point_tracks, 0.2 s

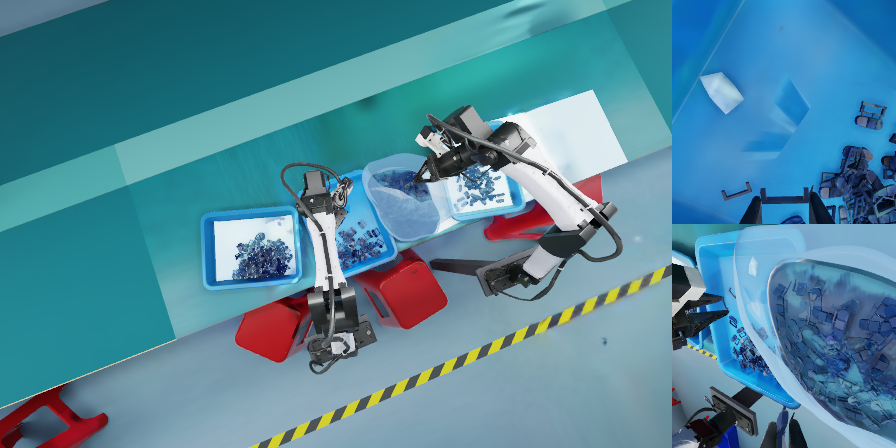R 229 -125 773, -55 26 79, 78 -20 60, 5. L -3 -35 903, 25 2 97, 82 53 -22, 24. Camera 971, 0 -11 -99
0: (457.2, 159.7, 0.677)
1: (415.8, 179.4, 0.765)
2: (421.3, 178.5, 0.780)
10: (324.4, 210.9, 0.786)
11: (340.6, 216.8, 0.898)
12: (329.5, 209.7, 0.907)

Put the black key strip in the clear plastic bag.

0: (458.7, 163.5, 0.711)
1: (423.1, 177.7, 0.814)
2: (428.0, 176.4, 0.823)
10: (330.9, 202.0, 0.810)
11: (335.6, 210.4, 0.929)
12: (327.5, 206.9, 0.930)
